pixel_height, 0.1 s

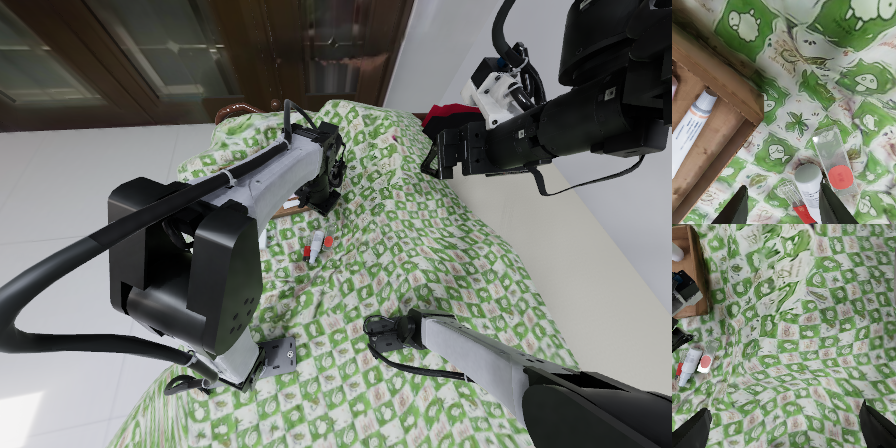R 218 243 226, -8 89 45, 99 1 16, 92. L -13 479 258, 8 100 6, 83 -3 -56, 42. Camera 568, 6 91 40, 100 -7 0

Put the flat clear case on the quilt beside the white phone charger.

R451165326500500500501 L325215101501471496501
